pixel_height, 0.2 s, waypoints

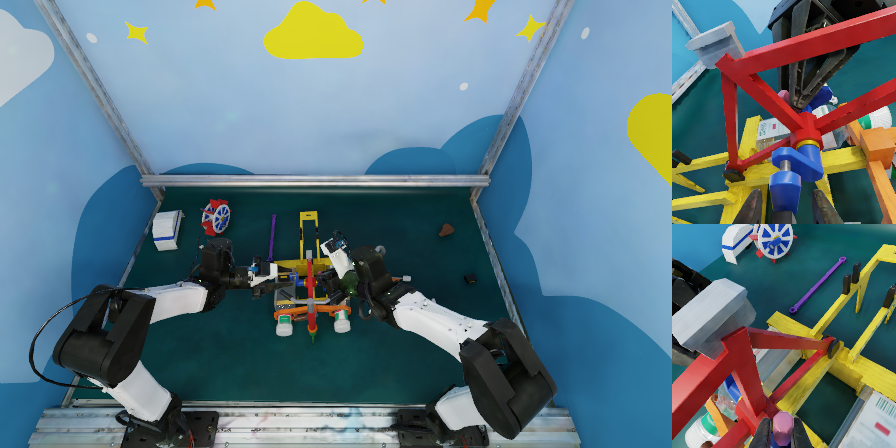R -32 733 414, -72 51 47, 66 28 70, 12. L -123 745 419, 95 26 17, 8 33 -94, 31. Camera 871, 0 78 63, 100 0 0

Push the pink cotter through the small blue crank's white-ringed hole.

R323278138499499499514 L285279126499502500501
